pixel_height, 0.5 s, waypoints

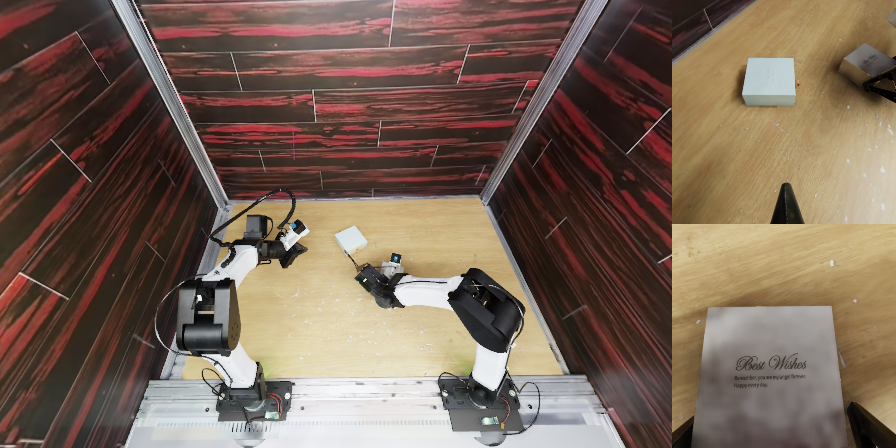R 164 870 436, 25 76 60, 94 -3 -35, 93. L -124 757 507, 71 59 38, 48 -1 -88, 0. Camera 892, -2 78 63, 100 3 0

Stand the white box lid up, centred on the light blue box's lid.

R391275023501497501501 L304250134500499500500
